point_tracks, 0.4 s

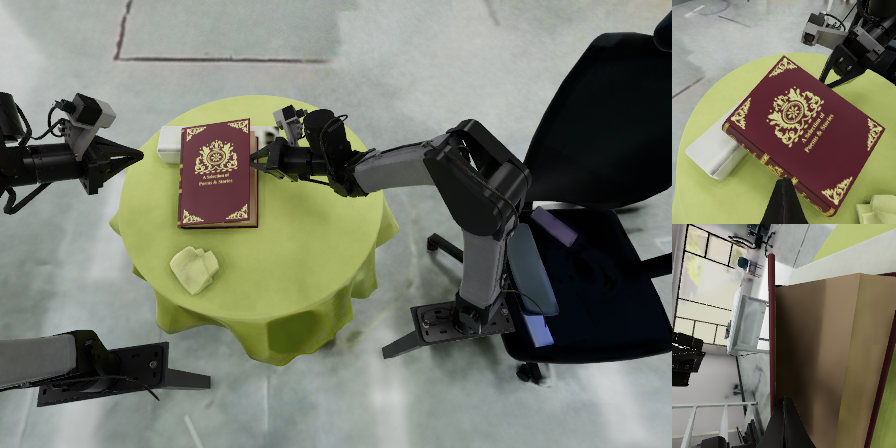R -176 -134 723, -96 -7 28, 27 14 95, 0. L -358 -122 616, 65 -24 72, 62 72 -32, 0. Camera 719, 9 -44 -90
0: (305.4, 161.5, 0.689)
1: (249.4, 158.5, 0.713)
2: (254.2, 161.6, 0.732)
10: (51.4, 163.5, 0.530)
11: (137.5, 159.2, 0.613)
12: (132.6, 151.8, 0.619)

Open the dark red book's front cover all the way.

0: (306.7, 164.0, 0.699)
1: (252.2, 161.7, 0.726)
2: (257.0, 164.8, 0.745)
